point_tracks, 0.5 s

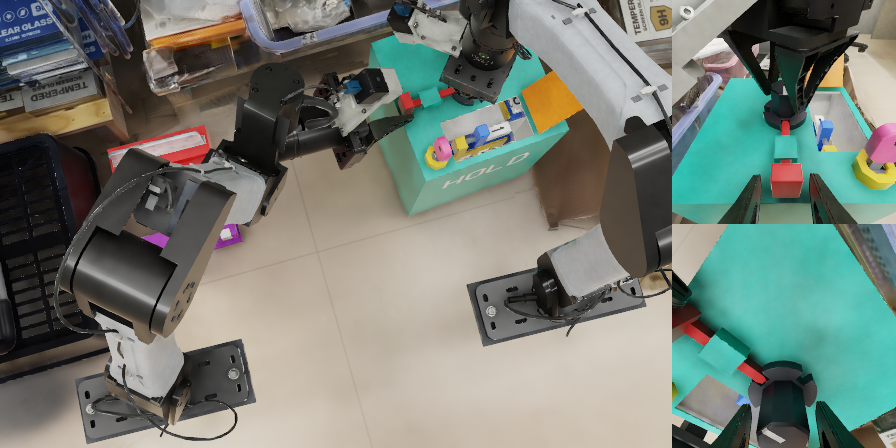R 166 -179 927, 0 17 99, 41 -90 15, 47. L 76 -143 933, 90 -28 33, 34 93 -16, 36. Camera 1157, 0 -17 -99
0: (493.3, 34.3, 0.808)
1: (462.8, 99.5, 0.921)
2: (484.3, 51.0, 0.932)
10: (308.0, 129.5, 0.893)
11: (406.8, 127.2, 0.928)
12: (390.3, 85.5, 0.938)

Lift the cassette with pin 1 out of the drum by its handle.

0: (496.3, 29.1, 0.795)
1: (465.2, 96.7, 0.908)
2: (487.1, 47.1, 0.918)
10: (293.4, 134.1, 0.887)
11: (393.5, 131.8, 0.922)
12: (377.1, 89.9, 0.932)
